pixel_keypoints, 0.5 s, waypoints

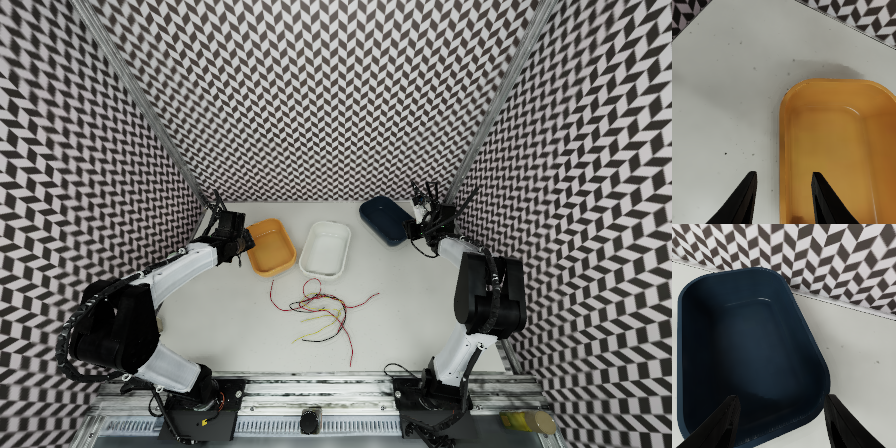R 285 -7 868, -17 -25 95, 96 -27 10, 59. L -336 64 816, -23 1 97, 88 -42 21, 40. Camera 796, -1 -63 -77

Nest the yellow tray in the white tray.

R599485557570488537580479551 L402537514416532511402542512
